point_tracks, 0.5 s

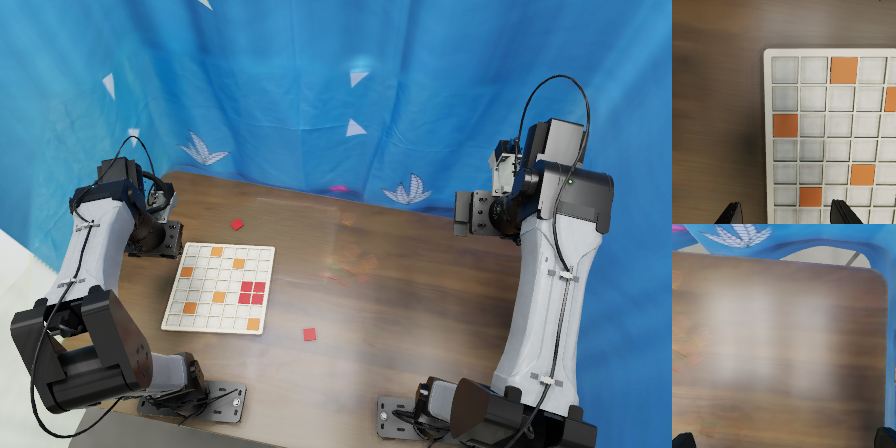R 251 -4 647, 2 11 99, 100 9 -3, 92. L -346 53 796, -3 35 94, 100 5 1, 46. Camera 836, 2 -55 -84
0: (518.3, 211.5, 0.528)
1: (452.3, 219.0, 0.648)
2: (519.7, 224.7, 0.645)
10: (142.3, 230.1, 0.683)
11: (184.1, 250.3, 0.796)
12: (152.1, 248.7, 0.795)

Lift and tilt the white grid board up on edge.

10: (152.4, 249.5, 0.762)
11: (183.4, 273.7, 0.866)
12: (160.9, 272.1, 0.866)
